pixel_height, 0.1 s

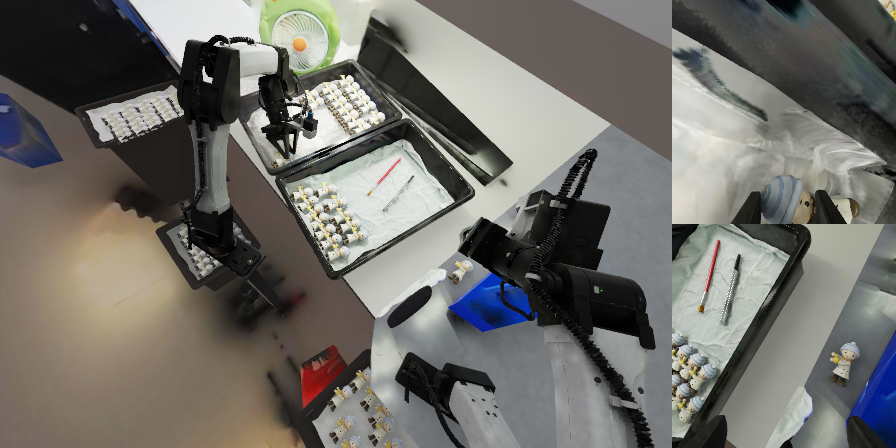R 272 495 206, 2 81 59, 86 29 -43, 70. L -133 658 558, 20 83 -52, -45 -39 -80, 31. Camera 721, 0 90 45, 100 0 0

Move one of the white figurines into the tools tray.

R481244226500500500501 L291152072498498498484
